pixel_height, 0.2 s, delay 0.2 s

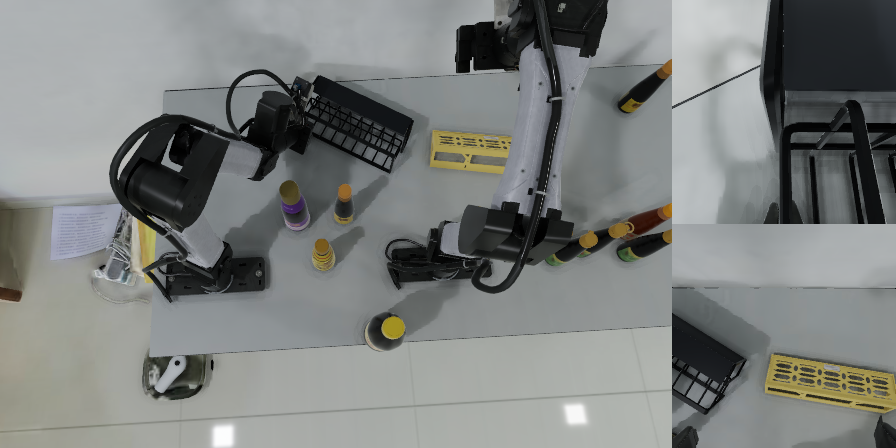R 242 625 464, -2 88 48, 100 -1 6, 92. L -76 911 507, 36 64 68, 88 0 -47, 3. Camera 939, 0 96 28, 100 0 0

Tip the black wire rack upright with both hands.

R489055314500500500500 L302118037498498502497
